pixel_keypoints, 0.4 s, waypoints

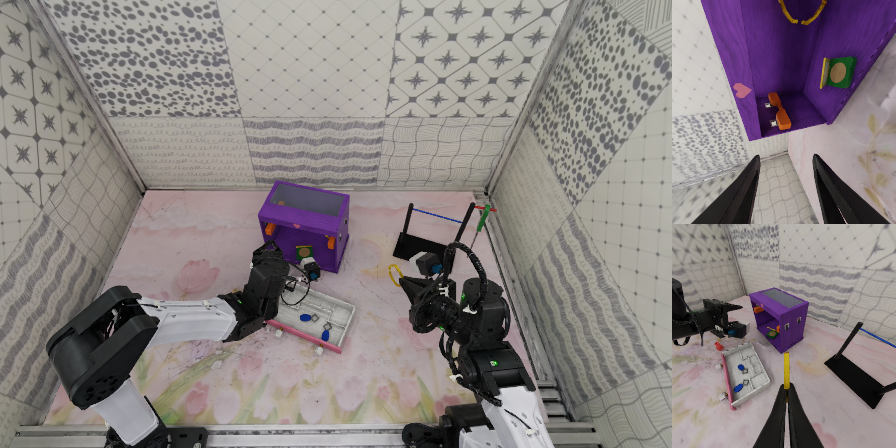R 141 120 739, -54 -40 74, 82 -44 36, 4. L -156 73 887, -7 -53 85, 0 85 53, 55. Camera 884, 1 -63 -78

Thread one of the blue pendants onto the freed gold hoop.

R614639500565591501572584498 L440597467448598475448549507
